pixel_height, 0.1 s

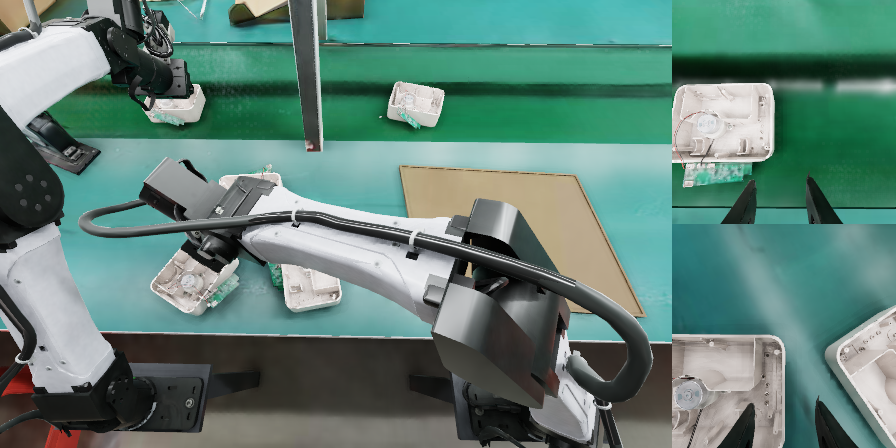R -215 480 201, -47 84 27, 49 0 87, 40. L -335 450 538, 0 80 60, 100 1 -1, 32. Camera 552, -1 90 43, 100 1 0

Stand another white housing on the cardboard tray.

R223244048499500498501 L179082125504498500500
